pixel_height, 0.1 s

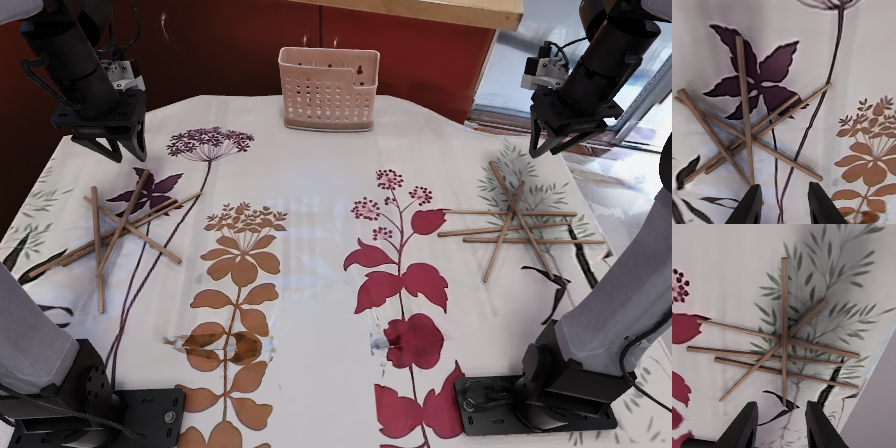R 336 395 431, -2 100 3, 98 1 21, 34. L -303 402 411, 1 100 3, 100 -1 3, 33. Camera 545, 2 82 58, 100 -2 0

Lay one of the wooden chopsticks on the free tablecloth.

R546155137497498498499 L127158133497500501499
